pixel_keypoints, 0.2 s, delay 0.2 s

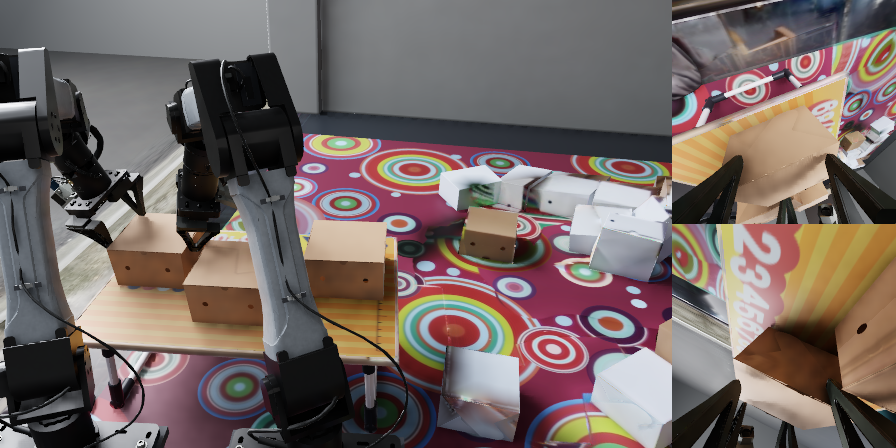R -245 5 985, -25 70 67, 19 72 -67, 88. L -371 5 998, 31 72 61, 37 -69 62, 87. Camera 579, 0 -86 -50

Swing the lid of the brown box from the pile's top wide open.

R361434498361478503356548497 L255428495309473502277541495
